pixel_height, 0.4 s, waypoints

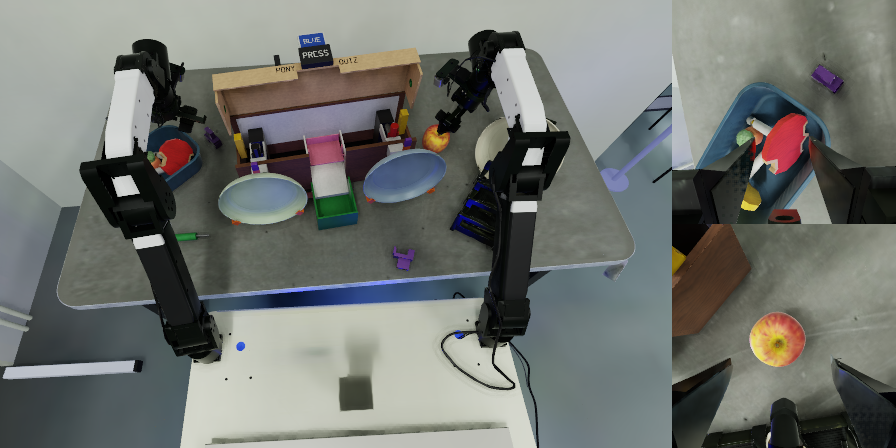R 281 702 671, -20 96 19, 64 -2 77, 84. L -399 664 627, -25 90 35, 94 31 -11, 48. Camera 819, -1 88 47, 100 1 0

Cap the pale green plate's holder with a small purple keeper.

R450123111497499500502 L179118140511468481501
